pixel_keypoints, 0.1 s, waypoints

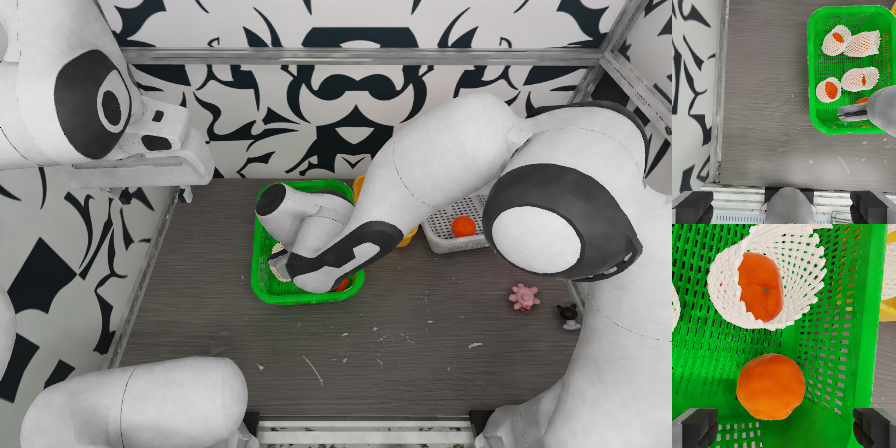R -17 98 870, 35 50 79, 91 -39 -16, 78. L -276 -43 557, 0 62 79, 100 -4 3, 78. Camera 858, 1 -62 -79

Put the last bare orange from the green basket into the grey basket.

R467545550477585546510561537 L283362500353457500285460500
